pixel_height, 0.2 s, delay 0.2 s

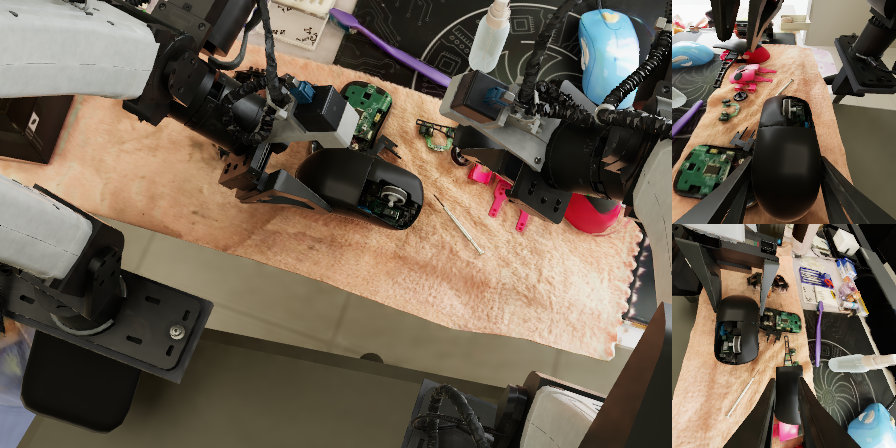R 127 615 316, -60 65 46, 39 -26 88, 23. L -7 665 307, 78 56 -27, -32 -1 -95, 62. Camera 720, 0 93 36, 100 0 0

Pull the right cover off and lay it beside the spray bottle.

R508108083489507491495 L330175055500500500487
